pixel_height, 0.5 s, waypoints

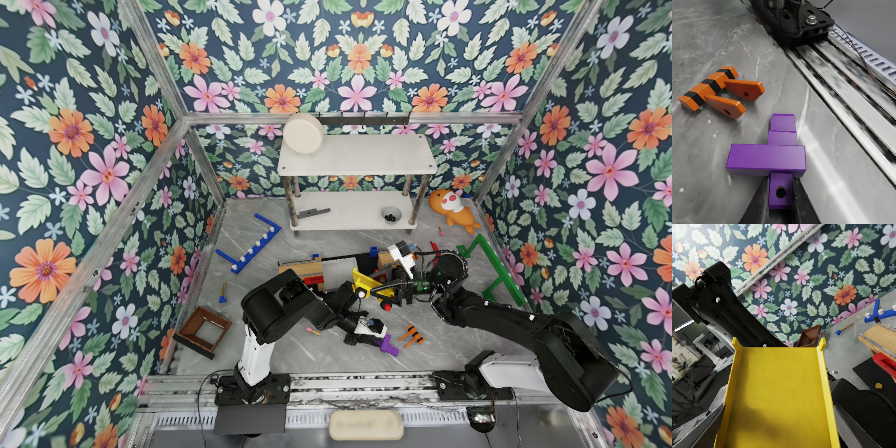R 98 653 323, -100 -2 -6, -6 60 80, 68. L 129 889 250, 79 49 -37, -42 0 -91, 17. Camera 908, 0 78 63, 100 0 0

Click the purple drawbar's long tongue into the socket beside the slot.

R375284248480503498484 L375331086520504482484
